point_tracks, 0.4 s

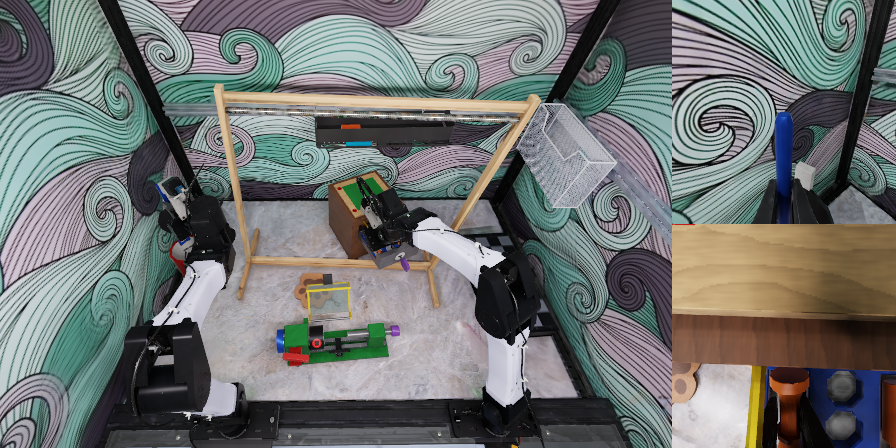R 110 43 940, -25 17 95, 88 -36 30, 13. L -400 -48 755, -83 -43 35, 56 -63 54, 9. Camera 888, 0 -65 -76
0: (389.3, 232.5, 0.825)
1: (368.1, 240.6, 0.935)
2: (377.4, 236.5, 0.944)
10: (203.2, 225.5, 0.713)
11: (173.9, 200.3, 0.762)
12: (163.9, 207.4, 0.747)

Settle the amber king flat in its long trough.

0: (390.1, 234.1, 0.823)
1: (366.8, 243.7, 0.930)
2: (380.5, 237.6, 0.944)
10: (203.1, 225.5, 0.712)
11: (172.4, 201.3, 0.760)
12: (165.4, 206.3, 0.749)
